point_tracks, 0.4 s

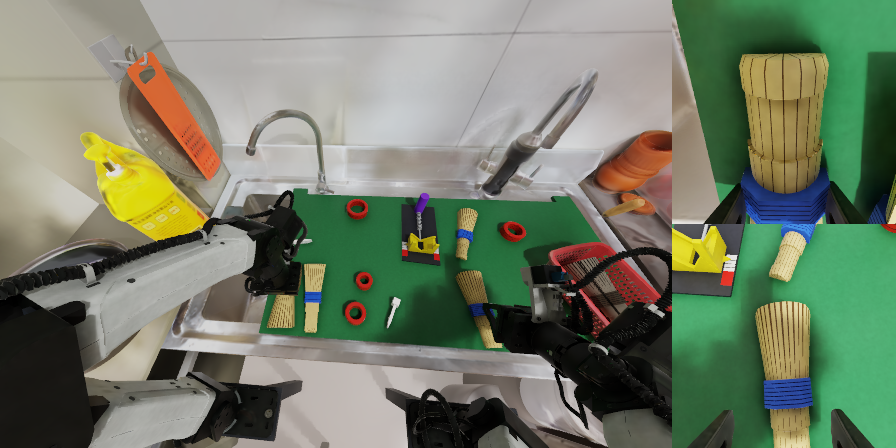R 335 171 435, 2 -11 99, 100 7 -2, 59. L -127 160 541, 2 56 83, 100 1 -3, 46. Camera 556, -3 -56 -83
0: (564.9, 350.3, 0.316)
1: (483.7, 307.8, 0.436)
2: (523.6, 310.9, 0.435)
10: (272.3, 269.5, 0.442)
11: (298.0, 288.7, 0.540)
12: (271.5, 288.2, 0.542)

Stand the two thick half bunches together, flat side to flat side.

0: (549.0, 353.9, 0.341)
1: (476.6, 310.6, 0.460)
2: (515.2, 310.8, 0.458)
10: (272.3, 269.5, 0.442)
11: (288.8, 288.6, 0.541)
12: (280.8, 288.4, 0.541)
